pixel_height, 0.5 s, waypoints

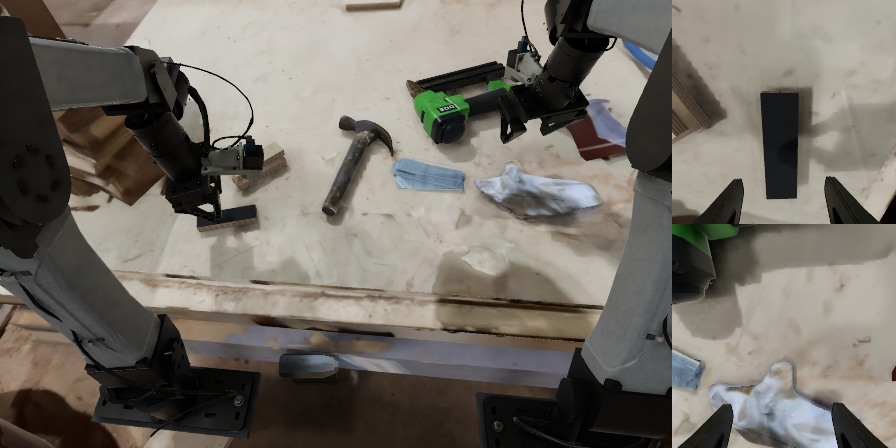R 306 478 512, -1 99 16, 98 -2 21, 72. L -227 503 398, 17 99 1, 18 -3 -98, 58. Camera 560, -4 82 57, 100 5 0

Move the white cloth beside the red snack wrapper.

R532143077499553503501 L215203057500500500501
